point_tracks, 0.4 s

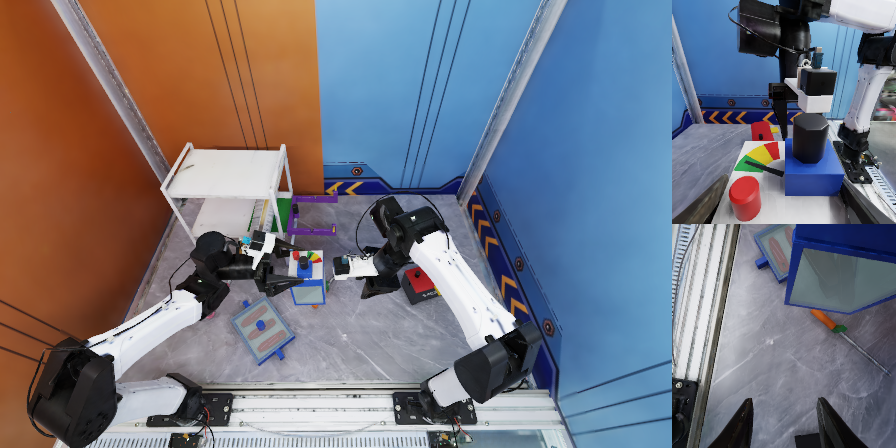R 63 147 705, -44 62 65, -18 -77 61, 45. L -85 94 676, 100 -2 2, 3 77 -64, 76. Camera 879, -1 -64 -76
0: (391.0, 258.6, 0.627)
1: (365.9, 298.6, 0.685)
2: (359.5, 273.9, 0.725)
10: (245.9, 266.6, 0.674)
11: (297.7, 284.1, 0.645)
12: (299.9, 248.0, 0.707)

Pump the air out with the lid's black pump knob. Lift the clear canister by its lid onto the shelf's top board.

0: (393.7, 257.8, 0.615)
1: (367.2, 296.2, 0.679)
2: (361.4, 270.5, 0.716)
10: (228.6, 252.8, 0.641)
11: (284.1, 260.1, 0.630)
12: (285.0, 239.8, 0.665)
